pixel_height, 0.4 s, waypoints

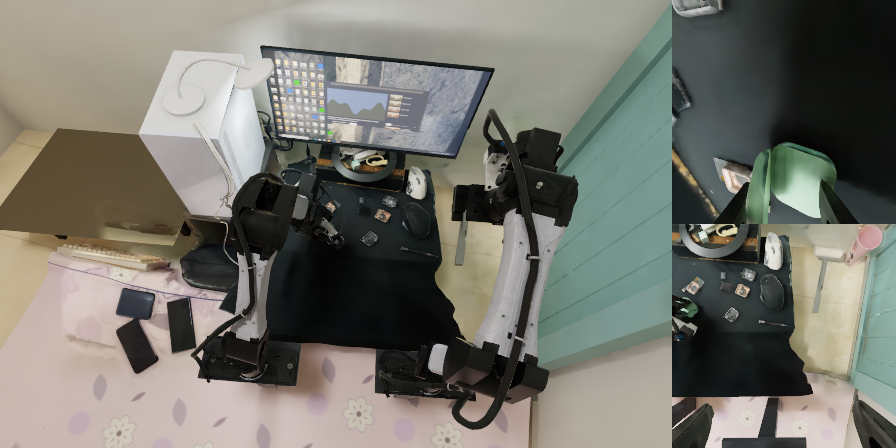R 286 637 385, 4 89 45, 100 0 -8, 92. L -26 1027 560, 32 91 27, -64 42 -64, 42. Camera 1062, 1 88 48, 100 -1 0

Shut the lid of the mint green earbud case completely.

R480209425500500500500 L323222048503500501499
